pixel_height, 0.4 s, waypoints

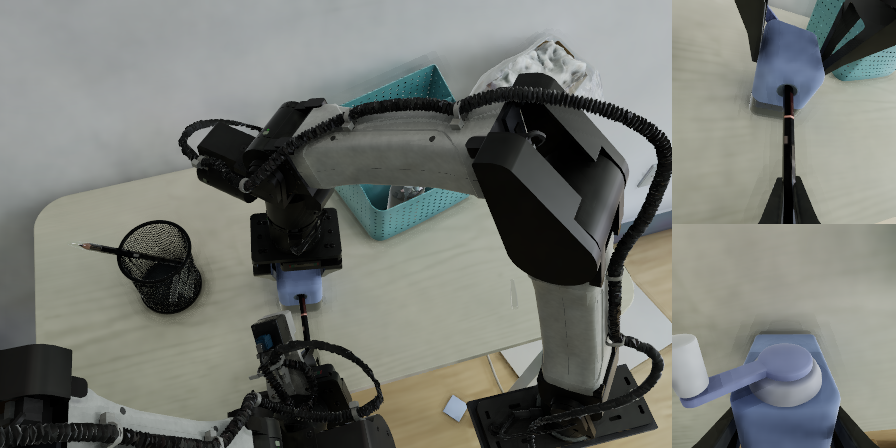R -44 673 355, -1 100 0, 99 1 10, 56. L -26 693 246, 7 51 86, 94 -33 12, 7. Camera 739, 1 85 53, 100 -1 0

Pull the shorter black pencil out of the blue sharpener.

R299271062499500499491 L315392043499500500493
